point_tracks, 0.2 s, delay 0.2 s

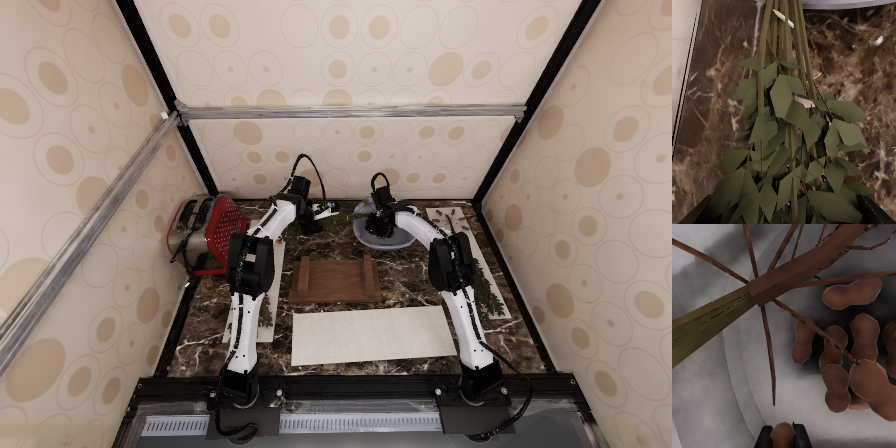R 144 27 1077, -20 28 94, 92 38 8, 11. L -67 -9 1030, 37 23 90, 21 92 -32, 77. Camera 896, 0 -64 -77
0: (384.0, 222.2, 0.964)
1: (369.2, 229.5, 1.076)
2: (376.5, 232.5, 1.078)
10: (302.9, 213.2, 0.922)
11: (320.6, 233.8, 1.015)
12: (315.6, 209.9, 1.046)

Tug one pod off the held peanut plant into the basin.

0: (385.3, 223.3, 0.954)
1: (371.8, 231.3, 1.067)
2: (379.2, 233.6, 1.069)
10: (302.2, 212.2, 0.918)
11: (319.2, 226.9, 1.019)
12: (315.9, 212.7, 1.036)
